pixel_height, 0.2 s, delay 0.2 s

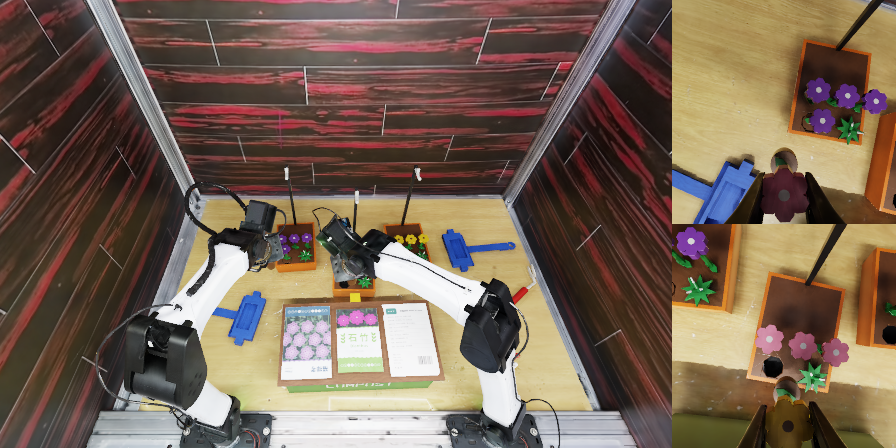R 36 753 467, -4 88 48, 98 -6 21, 31. L -190 741 505, -8 85 52, 96 -7 25, 30. Camera 914, 0 78 63, 100 0 0

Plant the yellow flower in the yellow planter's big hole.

R366255202504491511485 L284263167496508498486
